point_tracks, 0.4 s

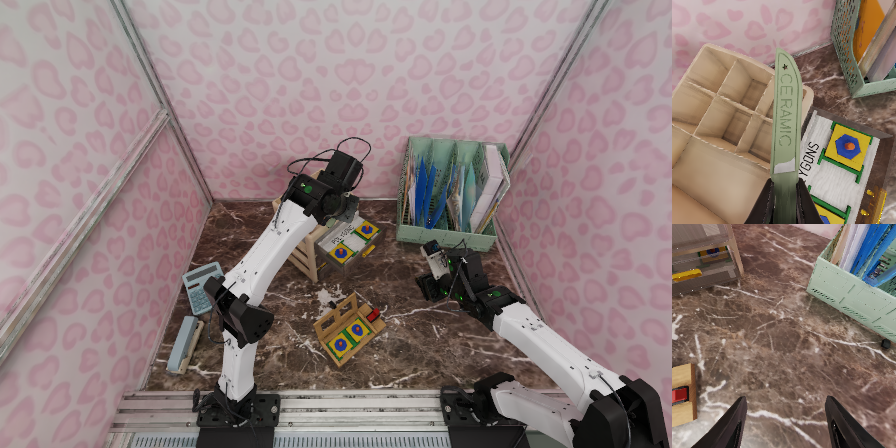R 259 146 830, -23 -6 97, 91 -36 20, 63. L 8 -49 774, 13 -2 99, 94 33 -12, 17. Camera 887, -1 -64 -77
0: (454.7, 287.4, 0.713)
1: (415.4, 281.8, 0.822)
2: (440.6, 270.2, 0.838)
10: (332.5, 203.0, 0.655)
11: (345.7, 207.6, 0.772)
12: (332.5, 203.1, 0.776)

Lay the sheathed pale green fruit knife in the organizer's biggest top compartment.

0: (454.8, 287.5, 0.713)
1: (415.3, 282.0, 0.822)
2: (440.7, 270.2, 0.838)
10: (329.6, 200.4, 0.661)
11: (333.2, 197.4, 0.781)
12: (325.1, 197.5, 0.780)
